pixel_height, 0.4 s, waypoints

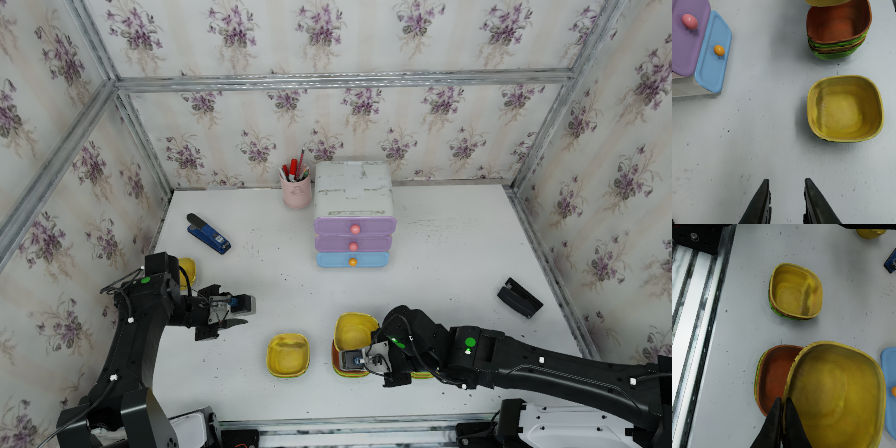R 57 738 263, -62 75 22, -7 -34 94, 5. L -200 733 352, 65 71 27, 9 28 -96, 26. Camera 877, 0 77 64, 100 0 0

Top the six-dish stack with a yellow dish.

R365359134499501500495 L243315152497500495501
